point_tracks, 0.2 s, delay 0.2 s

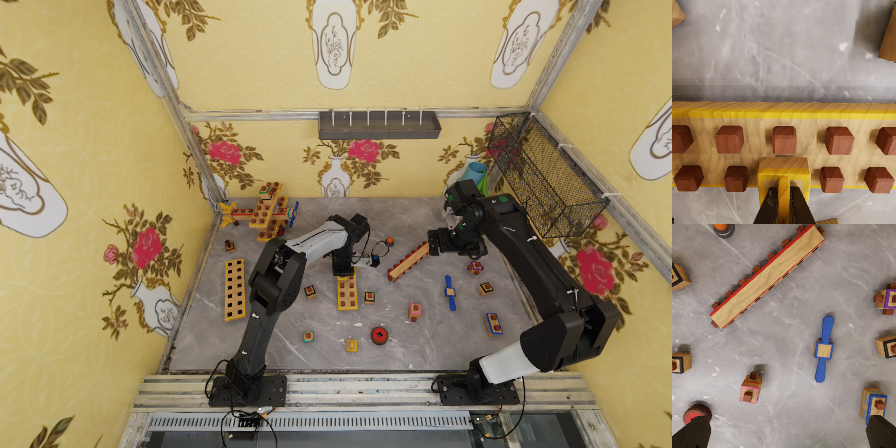R 312 75 771, 1 42 91, 100 -1 -1, 88. L 23 167 940, 1 63 77, 2 77 -63, 5. Camera 882, -2 -65 -76
0: (466.2, 234.1, 0.663)
1: (428.8, 251.2, 0.772)
2: (468.0, 250.8, 0.771)
10: (343.2, 253.8, 0.847)
11: (343.0, 276.7, 0.932)
12: (342.8, 270.0, 0.948)

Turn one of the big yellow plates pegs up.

0: (466.2, 234.3, 0.663)
1: (428.7, 251.3, 0.772)
2: (467.9, 250.9, 0.771)
10: (343.1, 245.0, 0.808)
11: (344.7, 268.8, 0.894)
12: (344.3, 263.4, 0.907)
